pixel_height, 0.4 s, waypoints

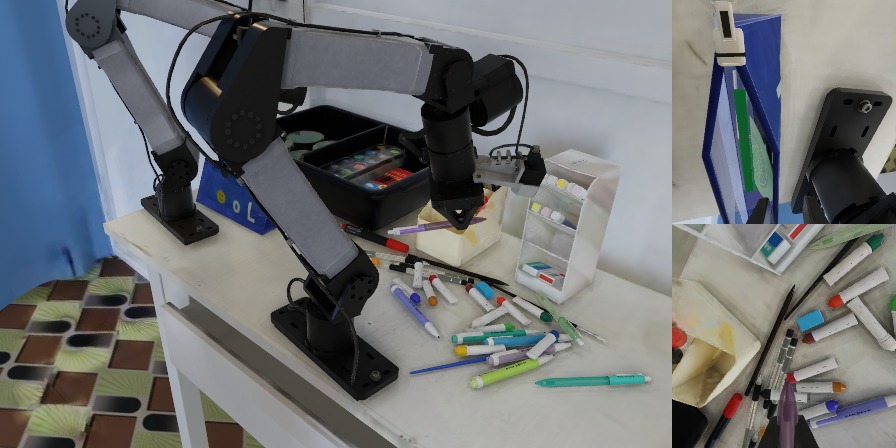R 178 397 707, 26 94 24, -9 27 -96, 9. L -191 431 952, -24 97 -9, -63 -23 -74, 22. Camera 530, 0 50 87, 100 0 0

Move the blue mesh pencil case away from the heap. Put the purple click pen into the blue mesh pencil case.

R395177161480408494491 L233134145513420478501
